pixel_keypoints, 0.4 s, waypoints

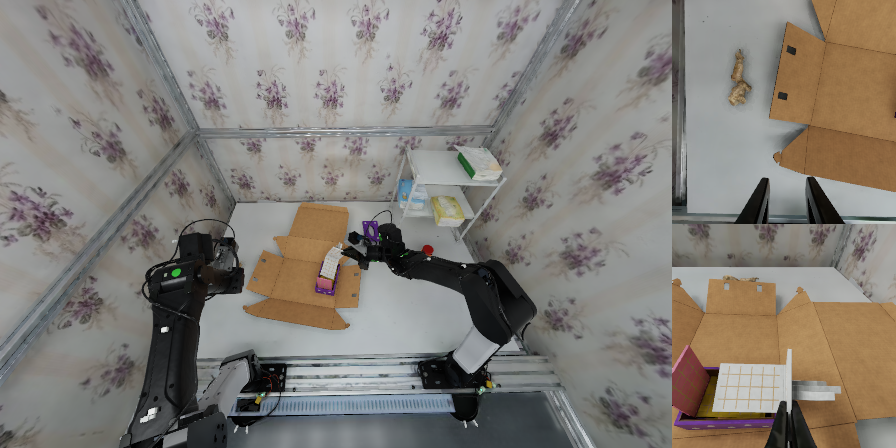R 32 103 765, -88 3 47, 26 -81 53, 3. L -295 168 622, -2 26 96, 100 -1 2, 26. Camera 788, 1 -64 -77

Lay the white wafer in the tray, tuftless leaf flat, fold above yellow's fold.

R541545497508545500508541492 L379584500411584500392585500
